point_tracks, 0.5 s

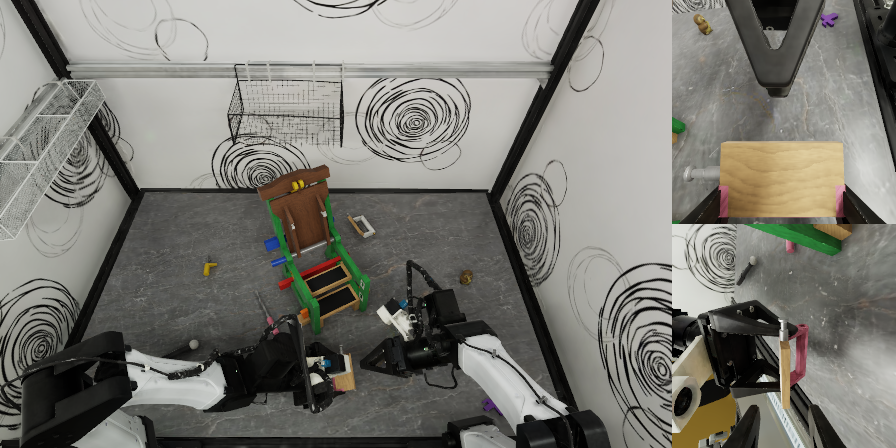R 71 284 780, -87 33 37, 48 38 79, 33. L 0 315 807, 80 19 56, 14 86 -50, 70. Camera 897, 1 -64 -77
0: (427.6, 351.8, 0.736)
1: (365.3, 363.1, 0.758)
2: (376.1, 365.5, 0.801)
10: (285.7, 376.0, 0.739)
11: (339.2, 397.8, 0.784)
12: (333.2, 352.4, 0.829)

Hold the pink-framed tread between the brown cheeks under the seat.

0: (427.3, 352.4, 0.734)
1: (364.5, 363.6, 0.753)
2: (374.6, 366.3, 0.796)
10: (287.4, 373.8, 0.735)
11: (341.0, 384.9, 0.786)
12: (337.6, 359.4, 0.811)
